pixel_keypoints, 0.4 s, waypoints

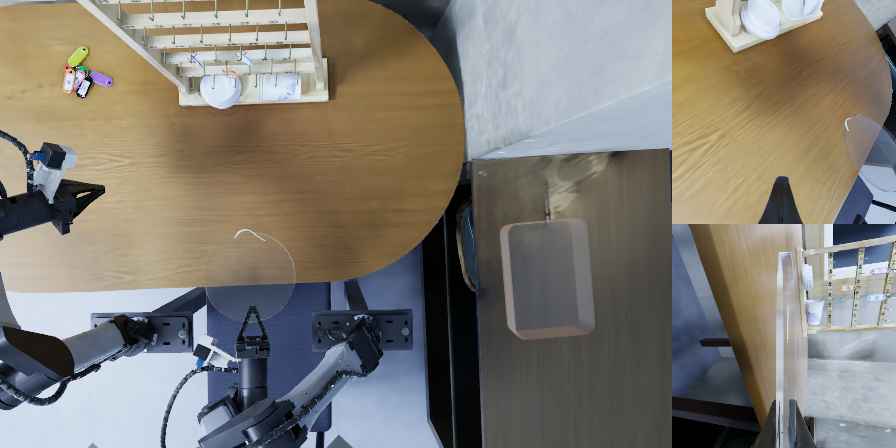R -166 177 1061, -3 -98 21, 13 -21 -97, 8. L -427 -60 949, 67 -31 68, 70 58 -42, 0. Camera 1104, 1 2 -100

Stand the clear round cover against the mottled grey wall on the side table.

R354777365353677396354672405 L193480500
